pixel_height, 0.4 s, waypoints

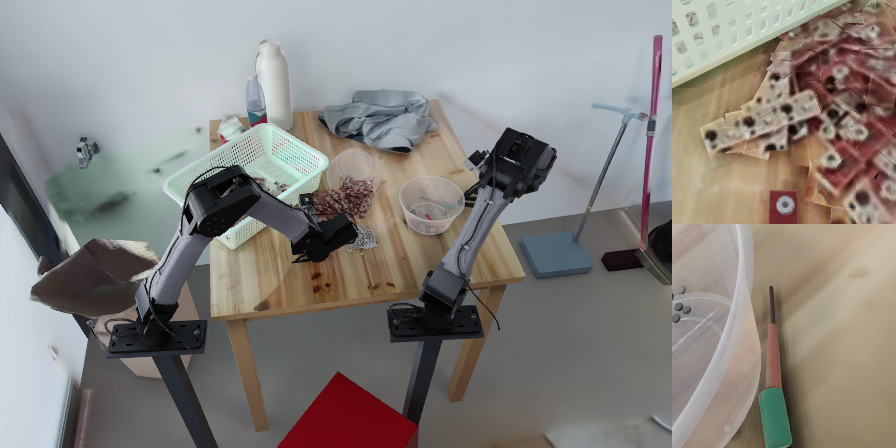R 347 1024 1041, -76 60 26, 50 26 83, 31. L -77 1051 945, -19 57 80, 98 1 22, 27. Camera 1064, 0 73 68, 100 0 0

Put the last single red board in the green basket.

R464199040500500500501 L305229007498500499487
